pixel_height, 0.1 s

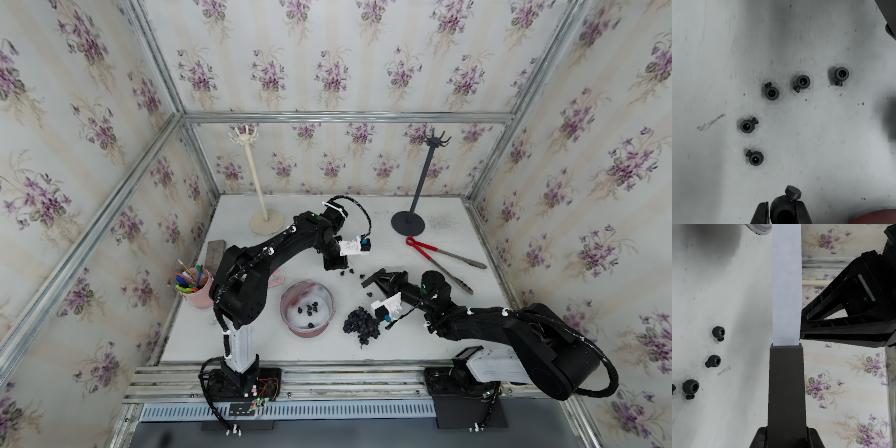R 137 748 421, -78 24 59, -18 -97 16, 17. L 35 754 473, 40 91 6, 9 3 -100, 14. Camera 874, 1 76 65, 100 -1 0

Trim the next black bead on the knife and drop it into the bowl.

R377278126500500500483 L351272160493458507497
